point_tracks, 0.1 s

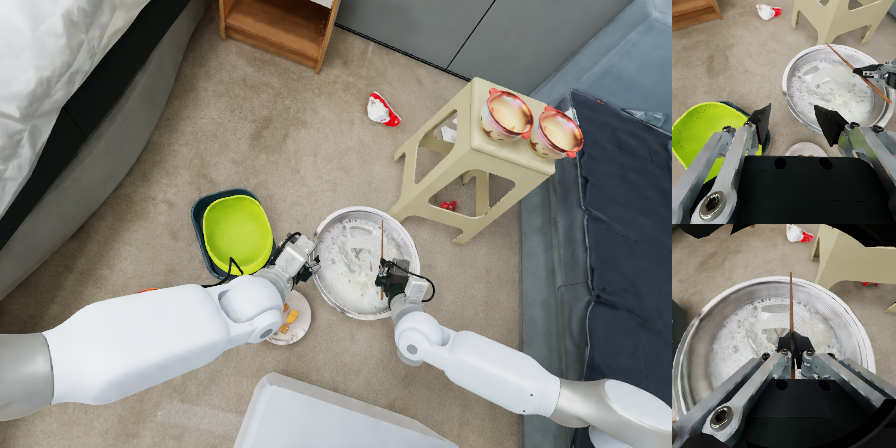R 134 105 950, -13 -44 89, 96 16 22, 6. L -69 59 795, 22 -25 94, 79 62 -3, 60. Camera 1025, 26 -36 -90
0: (394.5, 285.6, 0.844)
1: (378.4, 259.8, 0.948)
2: (386.7, 260.9, 0.953)
10: (289.5, 267.2, 0.682)
11: (320.3, 258.8, 0.794)
12: (294.4, 238.5, 0.796)

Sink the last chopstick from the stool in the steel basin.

0: (386.9, 288.4, 0.891)
1: (373.5, 263.6, 0.996)
2: (380.1, 264.5, 1.000)
10: (289.7, 267.1, 0.682)
11: (320.4, 258.7, 0.794)
12: (294.4, 238.3, 0.796)
